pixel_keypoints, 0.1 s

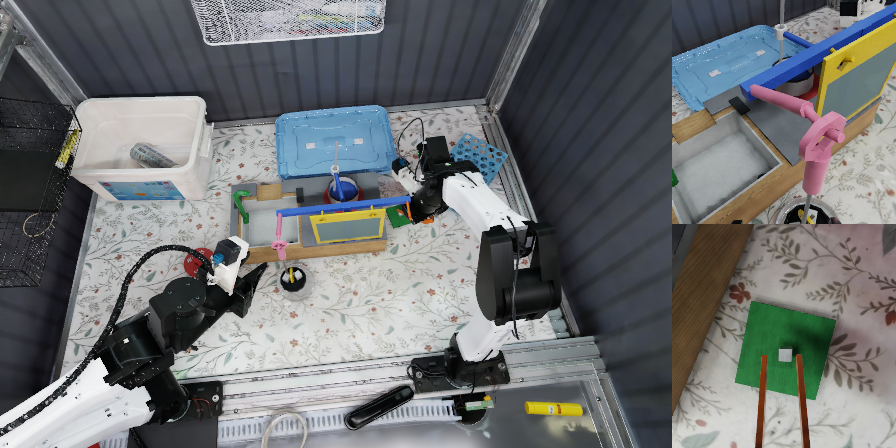R 185 -30 963, -13 22 97, 86 -46 23, 30. L -153 72 744, 51 -53 68, 84 49 -24, 36. Camera 923, -2 -46 -89

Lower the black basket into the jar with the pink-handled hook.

R594460500567489499586473500 L374629503431575503410554502
